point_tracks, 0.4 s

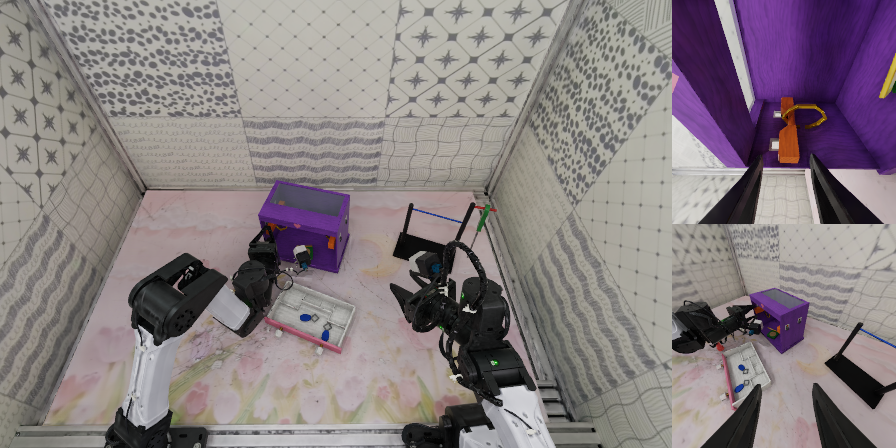R 140 119 737, -54 -40 75, 82 -44 36, 51. L -178 32 958, 1 -78 63, 1 63 78, 49. Camera 884, 1 -63 -78
0: (450.8, 317.2, 0.648)
1: (391.6, 291.4, 0.724)
2: (418.0, 273.9, 0.750)
10: (262.4, 275.7, 0.883)
11: (270.4, 243.8, 0.985)
12: (266.3, 228.1, 0.931)

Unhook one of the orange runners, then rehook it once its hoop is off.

0: (450.8, 317.1, 0.648)
1: (391.5, 291.4, 0.724)
2: (418.1, 273.8, 0.750)
10: (263.8, 271.2, 0.893)
11: (272.1, 240.7, 0.997)
12: (268.9, 224.4, 0.942)
